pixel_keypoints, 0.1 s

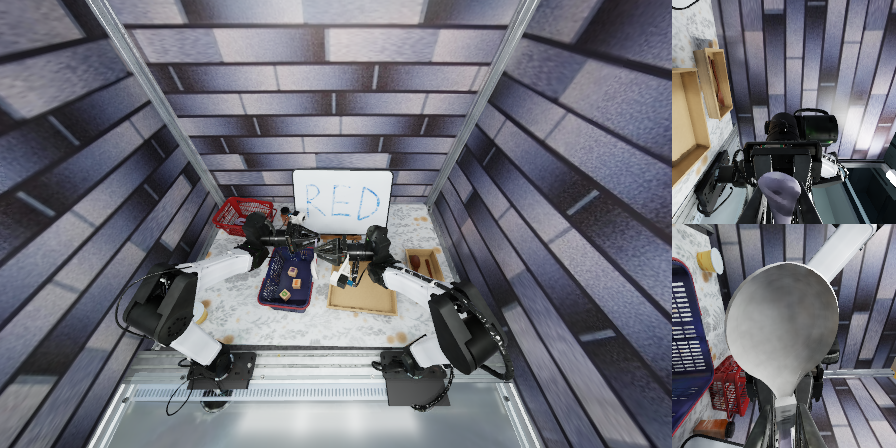R -56 88 616, -100 1 0, -1 -64 -77, 20. L -66 46 651, 100 0 1, 1 -64 -77, 21. Camera 799, 0 -63 -77

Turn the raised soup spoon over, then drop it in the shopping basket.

R520542500483549512482534487 L444521500480518513481523487
